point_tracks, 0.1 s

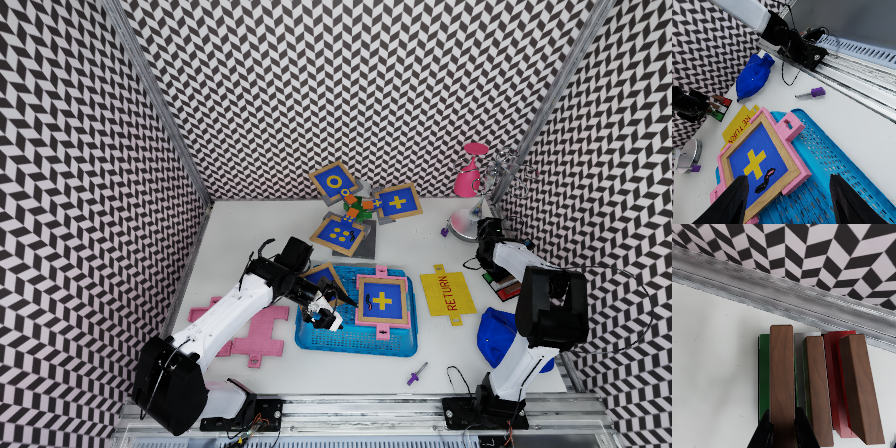R 517 145 957, 58 35 74, 34 72 -60, 14. L 21 214 726, 83 50 24, -52 86 2, 60. Camera 905, -1 -63 -78
0: (492.6, 260.0, 0.868)
1: (496.5, 265.6, 0.967)
2: (503.6, 274.3, 0.947)
10: (301.5, 291.2, 0.697)
11: (336.1, 327.7, 0.727)
12: (353.4, 299.3, 0.725)

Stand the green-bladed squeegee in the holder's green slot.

0: (491.4, 258.8, 0.867)
1: (496.6, 265.5, 0.963)
2: (500.9, 270.7, 0.951)
10: (301.5, 291.2, 0.697)
11: (336.1, 327.7, 0.727)
12: (353.4, 299.2, 0.725)
